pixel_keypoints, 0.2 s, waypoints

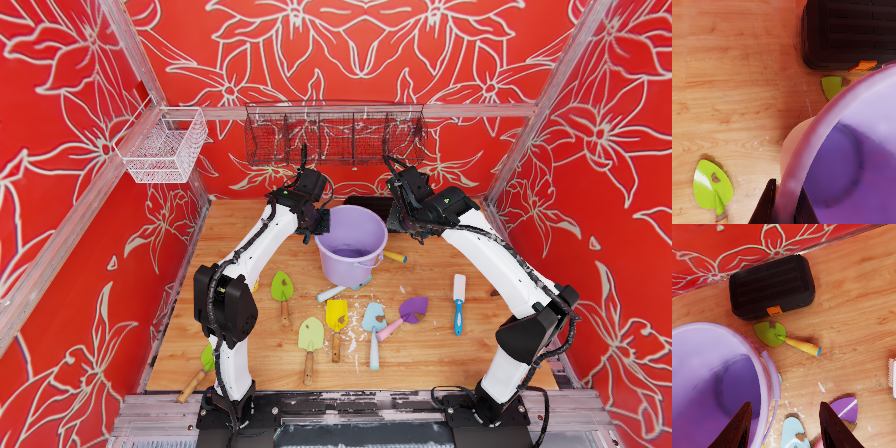R 175 -5 785, 1 6 100, 96 29 -2, 50. L -54 11 876, 15 22 96, 99 -1 -15, 13. Camera 894, 0 -64 -77

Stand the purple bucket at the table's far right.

R575491499551494499577506498 L474485475490498478484498478
